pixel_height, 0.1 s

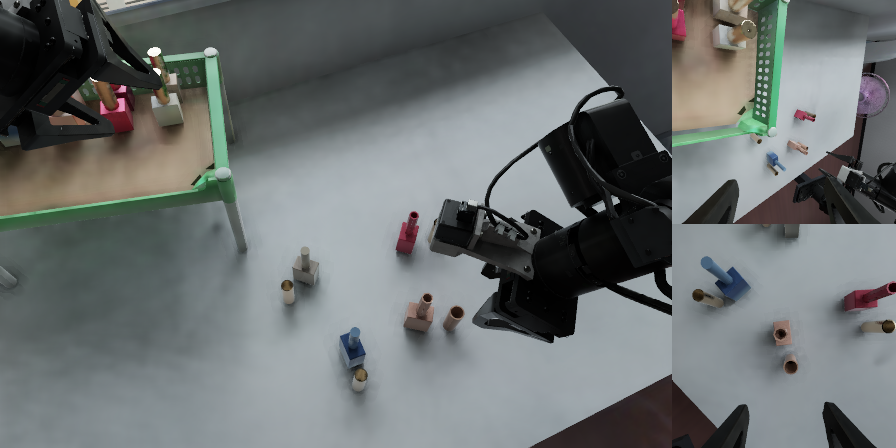R 172 504 208, -38 92 10, 32 3 95, 55. L -174 346 318, 54 79 30, 75 -61 25, 63. Camera 627, 3 87 50, 100 -3 0

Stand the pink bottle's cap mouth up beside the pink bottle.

R500278158505499503501 L122100282500500500501
